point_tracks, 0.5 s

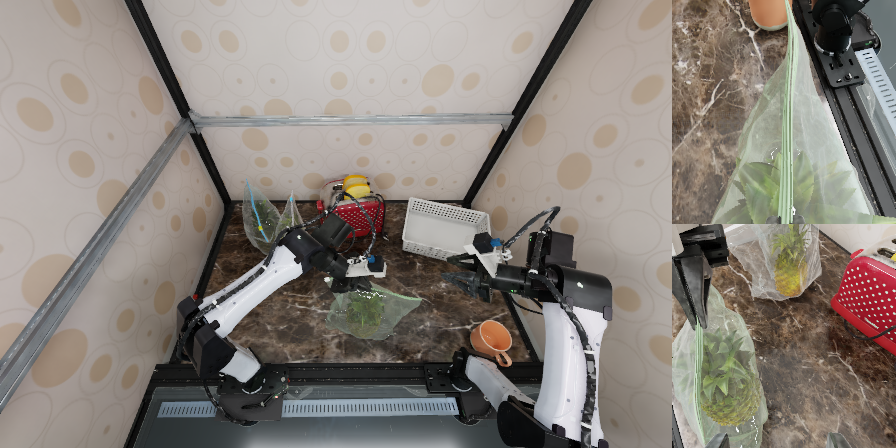R 272 105 596, -76 -5 65, 51 -66 55, 45. L 81 166 664, 72 57 40, -26 75 -61, 4. Camera 886, 0 -64 -77
0: (512.9, 278.3, 0.518)
1: (447.4, 279.3, 0.578)
2: (454.7, 258.3, 0.614)
10: (334.1, 263.9, 0.616)
11: (366.1, 291.3, 0.656)
12: (367.8, 283.1, 0.671)

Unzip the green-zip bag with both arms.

0: (512.9, 278.3, 0.518)
1: (447.4, 279.3, 0.578)
2: (454.7, 258.3, 0.613)
10: (333.9, 264.0, 0.615)
11: (364.7, 297.2, 0.646)
12: (368.6, 278.4, 0.679)
